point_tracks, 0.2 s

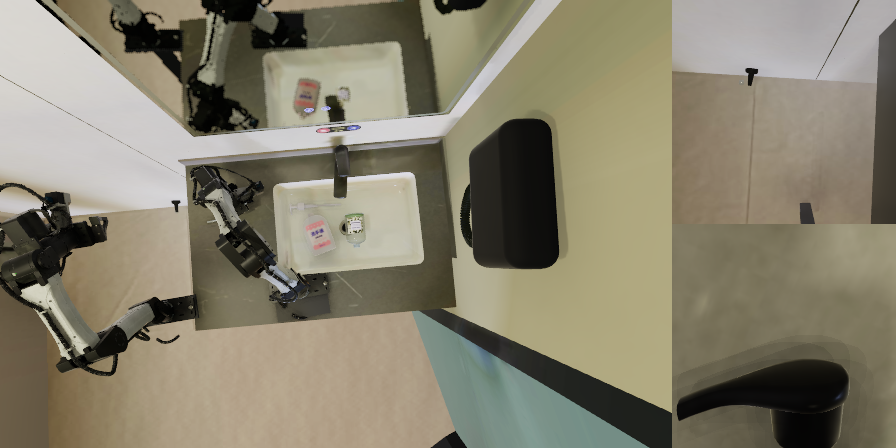R -333 -69 1314, 7 7 100, 49 87 -9, 50. L -668 0 1015, -8 -38 92, 99 -16 2, 94. Camera 1445, 0 -10 -100
0: (227.3, 199.6, 1.195)
1: (235.0, 195.4, 1.318)
2: (244.3, 212.8, 1.311)
10: (59.9, 243.1, 0.905)
11: (107.5, 220.6, 1.017)
12: (64.7, 227.2, 1.014)

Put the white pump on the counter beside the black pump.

0: (228.4, 196.8, 1.154)
1: (236.5, 192.5, 1.277)
2: (245.2, 210.9, 1.271)
10: (59.9, 243.2, 0.905)
11: (107.5, 220.6, 1.017)
12: (64.7, 227.2, 1.014)
